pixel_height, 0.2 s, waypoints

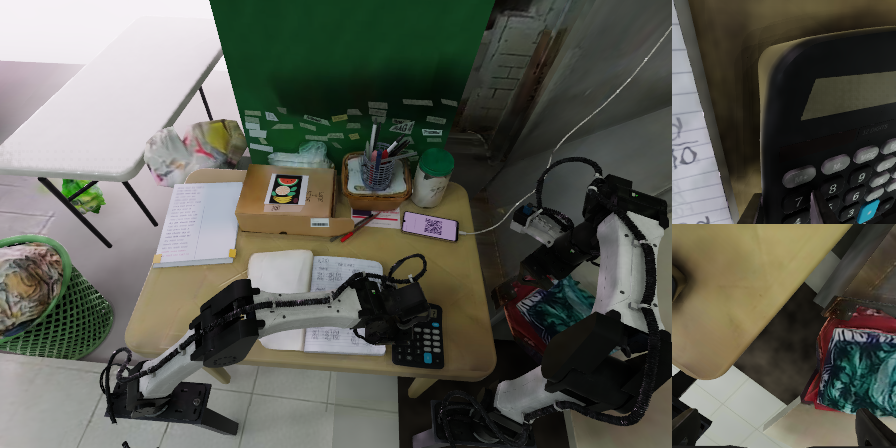R 426 670 347, -11 99 13, 80 1 59, 93. L 147 843 256, 36 93 3, 93 -36 -7, 26. Camera 877, 1 83 56, 100 -1 0

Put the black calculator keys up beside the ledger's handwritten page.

R537267207500500500501 L403331029508497494494
